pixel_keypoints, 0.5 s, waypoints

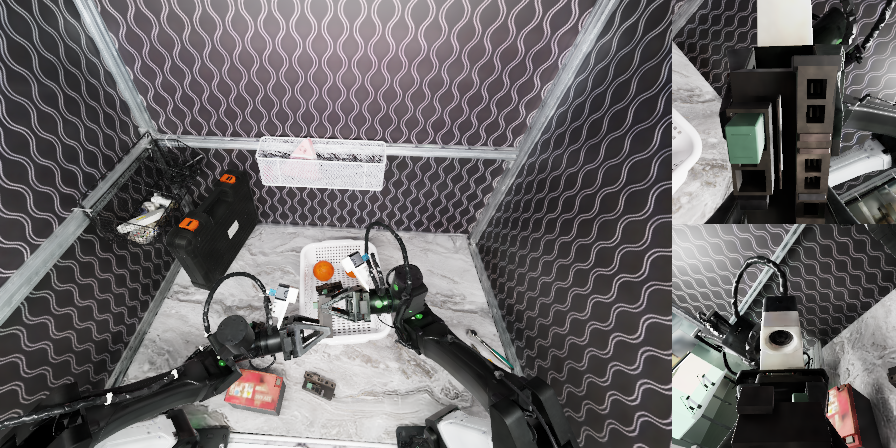R -21 182 627, -99 6 -9, -8 8 99, 41. L -28 232 622, 98 -18 12, 10 -7 -99, 41. Camera 884, 1 -68 -73

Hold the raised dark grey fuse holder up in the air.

R543614500491623533490620469 L433674500488664486487649512
